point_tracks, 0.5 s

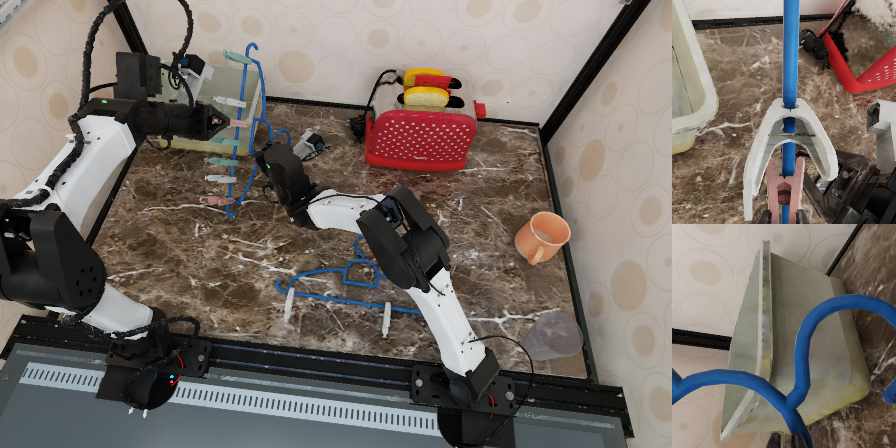R -158 -182 918, -38 -67 63, 30 56 77, 6. L -230 -209 804, 55 -18 82, 83 25 -50, 12. Camera 837, 3 -51 -86
0: (282.9, 176.4, 0.842)
1: (265.3, 141.3, 0.907)
2: (270.2, 149.4, 0.928)
10: (170.2, 119.3, 0.705)
11: (228.1, 122.2, 0.796)
12: (217.4, 120.3, 0.811)

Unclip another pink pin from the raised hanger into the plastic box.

0: (282.9, 176.0, 0.840)
1: (265.6, 142.1, 0.909)
2: (269.4, 148.3, 0.924)
10: (142.3, 114.0, 0.664)
11: (204.9, 117.8, 0.757)
12: (198.1, 116.6, 0.767)
